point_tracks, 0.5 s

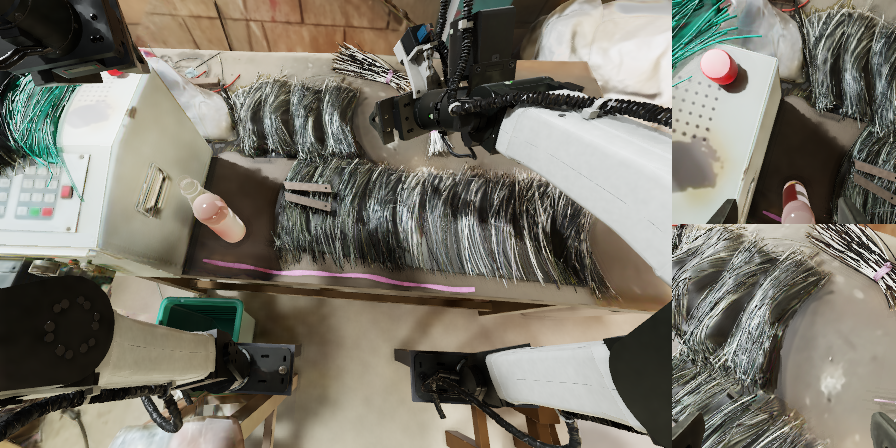R 110 -205 501, -38 -34 86, 89 -39 24, 94. L -272 -193 340, -8 -11 99, 97 -23 5, 56. Camera 552, -3 -38 -93
0: (443.5, 110.4, 0.397)
1: (369.6, 121.2, 0.487)
2: (421.8, 103.1, 0.514)
10: (11.2, 1.1, 0.221)
11: (148.0, 62.7, 0.342)
12: (86.0, 74.8, 0.338)

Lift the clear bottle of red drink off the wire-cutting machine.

0: (368.3, 151.4, 0.466)
1: (299.2, 153.2, 0.513)
2: (338.3, 120.9, 0.555)
10: (8.9, -22.0, 0.241)
11: (128.6, 43.8, 0.364)
12: (70.4, 62.2, 0.354)
